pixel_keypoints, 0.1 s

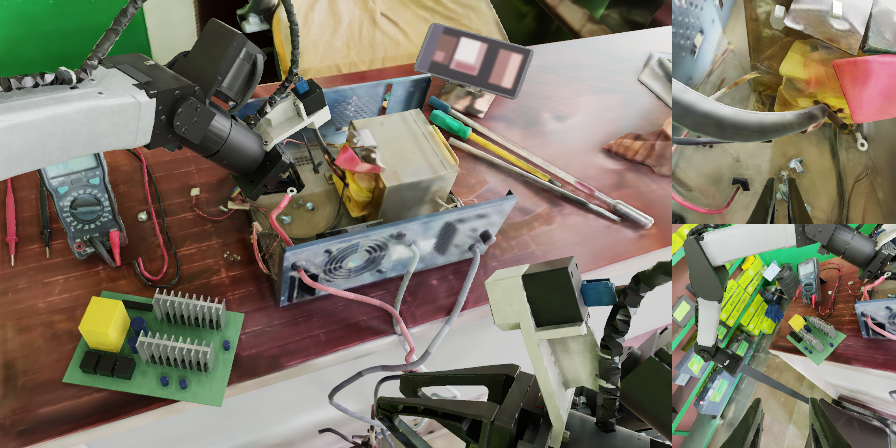R 46 115 342, -86 -20 47, 50 -16 85, 34. L -55 -54 686, 55 32 77, 49 62 -61, 11. Camera 573, 12 -59 -80

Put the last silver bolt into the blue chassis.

R772871501550795495586735506 L395387511464457508456440505
